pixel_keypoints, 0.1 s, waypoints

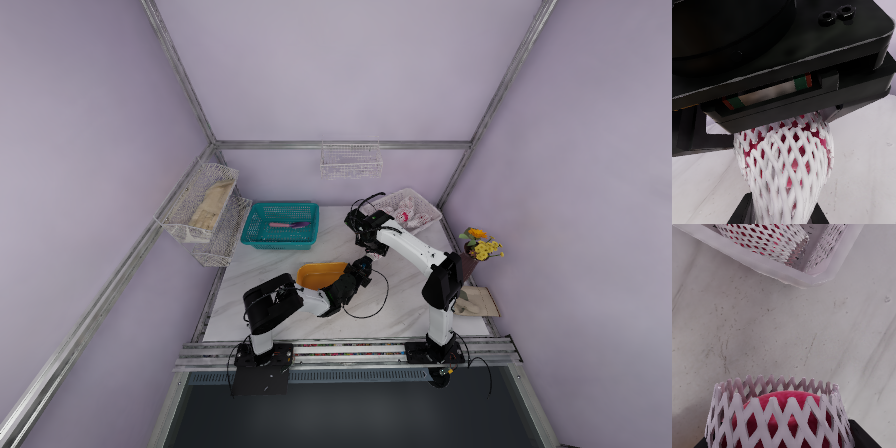R 165 90 851, 30 30 90, 85 35 -40, 68. L 123 143 824, 56 -59 59, 81 55 -21, 30. Camera 891, 0 -64 -77

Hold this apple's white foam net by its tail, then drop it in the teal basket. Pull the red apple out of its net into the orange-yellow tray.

R541512520536518514553528521 L515588500535559501527550498
